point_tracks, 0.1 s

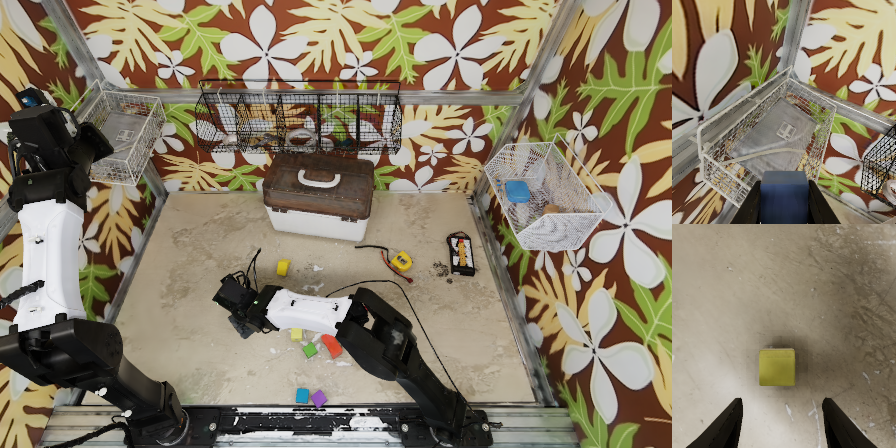R -224 242 881, -33 27 90, 72 -55 43, 58. L -522 -186 697, -38 -53 75, 88 -46 12, 28. Camera 898, 0 -62 -78
0: (255.9, 314.4, 0.772)
1: (238.4, 325.7, 0.864)
2: (262.9, 306.1, 0.897)
10: (73.5, 156.9, 0.606)
11: (96.5, 130.0, 0.699)
12: (74.3, 139.9, 0.694)

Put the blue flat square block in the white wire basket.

0: (253.5, 313.4, 0.776)
1: (236.1, 324.5, 0.868)
2: (260.7, 305.0, 0.902)
10: (79.1, 147.6, 0.632)
11: (90.3, 122.5, 0.717)
12: (81.9, 127.2, 0.716)
